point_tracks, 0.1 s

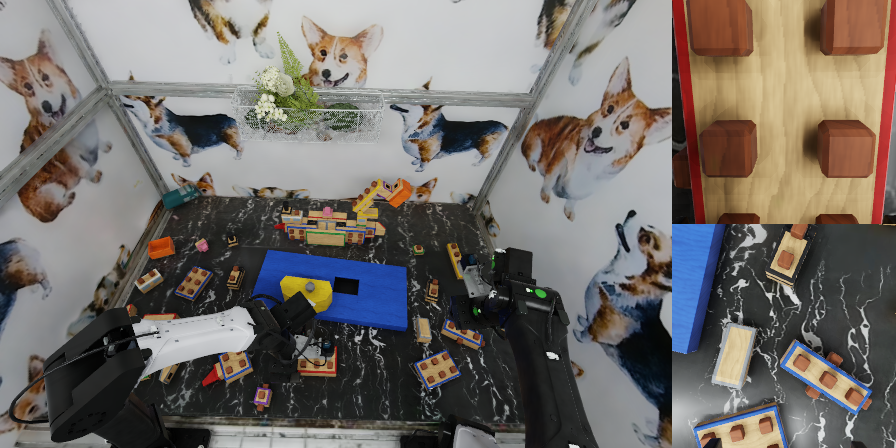R 290 201 676, -5 33 94, 99 -7 8, 56. L -95 333 739, 23 63 74, -3 76 -65, 85. Camera 803, 2 -65 -76
0: (493.4, 309.7, 0.563)
1: (448.1, 314.3, 0.673)
2: (480.5, 311.2, 0.679)
10: (279.9, 342.0, 0.651)
11: (295.2, 382.1, 0.705)
12: (300.0, 337.4, 0.773)

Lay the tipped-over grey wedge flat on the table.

0: (493.4, 309.7, 0.563)
1: (448.0, 314.3, 0.673)
2: (480.6, 311.2, 0.679)
10: (274.3, 336.8, 0.629)
11: (290.6, 379.0, 0.683)
12: (295.4, 333.1, 0.751)
